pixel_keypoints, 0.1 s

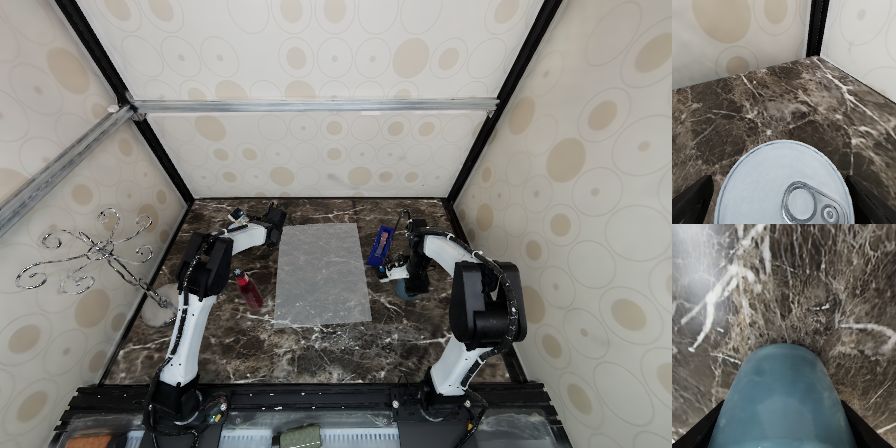R 235 193 816, -1 65 76, -2 -76 65, 73. L -368 31 945, -85 -9 51, 44 -66 61, 95. Camera 797, 1 -64 -77

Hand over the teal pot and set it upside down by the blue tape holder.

R582561503574607507569573499 L425517497414494502391529497
